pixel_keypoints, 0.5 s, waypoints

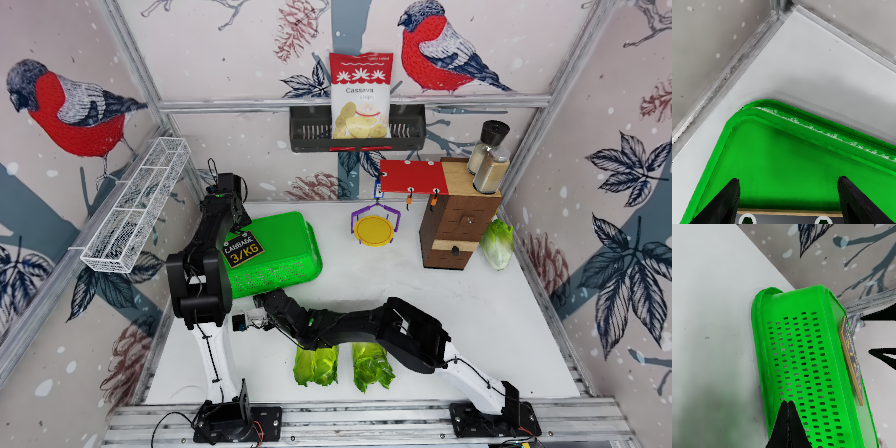R -225 213 891, -71 -22 67, 4 -96 -27, 0. L -339 6 986, -34 21 92, 80 -45 40, 69. Camera 884, -1 -66 -75

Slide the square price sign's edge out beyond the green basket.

R442621555420602553420593553 L395493504409495505380516504
